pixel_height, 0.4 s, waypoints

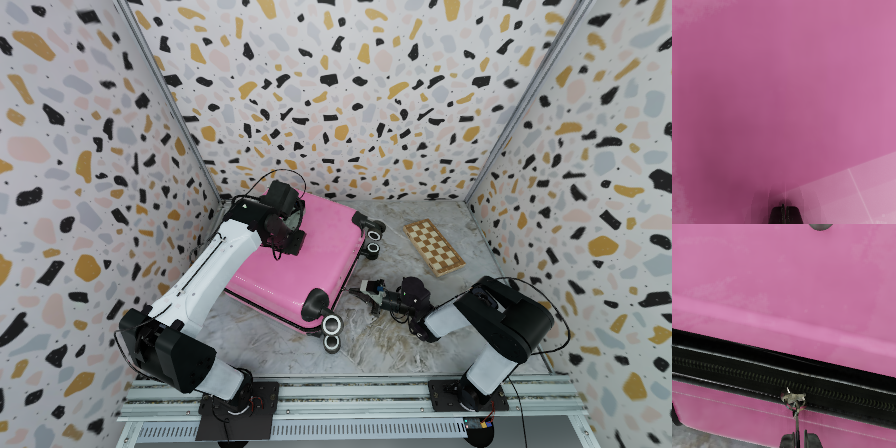R 65 706 317, -93 19 32, 29 -20 94, 5. L -117 568 396, 13 92 37, 94 0 -34, 0. Camera 802, 1 77 64, 100 -1 0

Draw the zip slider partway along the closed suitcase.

R347309090510471499495 L293249221494501502500
